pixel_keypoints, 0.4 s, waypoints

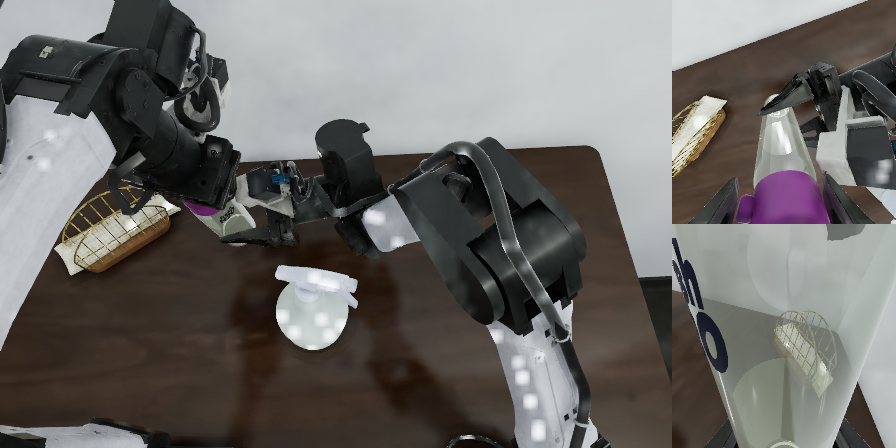R -146 -8 706, -98 20 5, -18 -96 23, 52. L -149 -45 599, 11 20 97, 96 24 -16, 59. Camera 720, -1 -43 -90

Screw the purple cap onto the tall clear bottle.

R482456511396504524395439519 L287391370387443399313414401
